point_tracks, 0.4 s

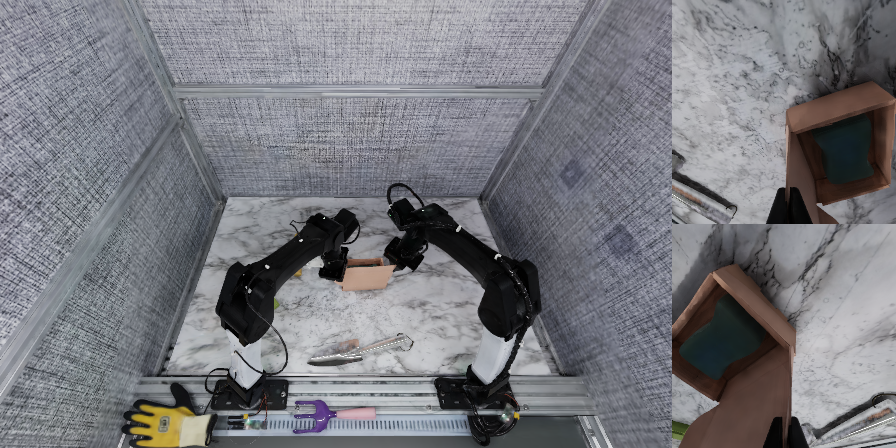R 180 136 858, -19 62 76, 77 58 -28, 4. L 6 156 851, 15 60 79, 24 -80 55, 2. Camera 881, 0 -64 -77
0: (409.6, 246.1, 0.767)
1: (391.2, 265.6, 0.862)
2: (397.7, 270.5, 0.855)
10: (331.7, 255.2, 0.757)
11: (338.9, 271.8, 0.858)
12: (337.2, 278.4, 0.845)

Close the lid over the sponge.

0: (405.7, 243.9, 0.775)
1: (388.6, 266.7, 0.863)
2: (395.8, 269.2, 0.861)
10: (331.8, 255.1, 0.757)
11: (338.9, 272.0, 0.857)
12: (337.3, 278.2, 0.846)
